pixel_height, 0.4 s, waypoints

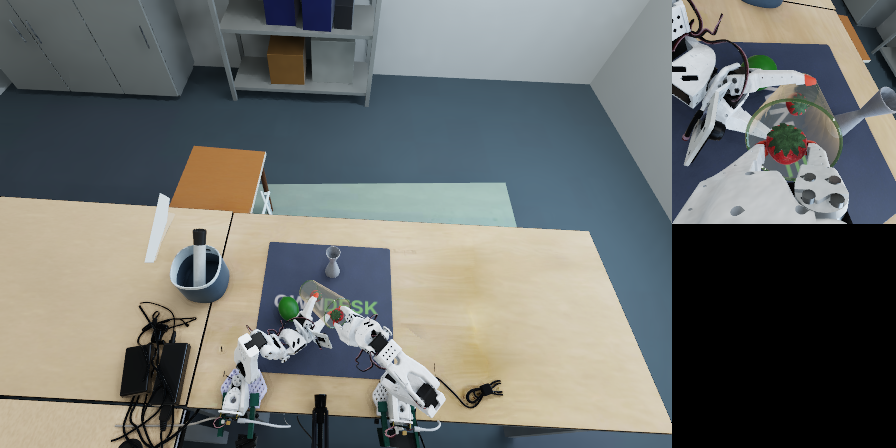R 29 846 284, -51 67 54, 36 -40 84, 30. L -2 898 319, 78 4 62, 30 85 -43, 71. Camera 971, 2 83 55, 100 -3 0

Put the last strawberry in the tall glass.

R335314112500500501470 L327310073500500500459
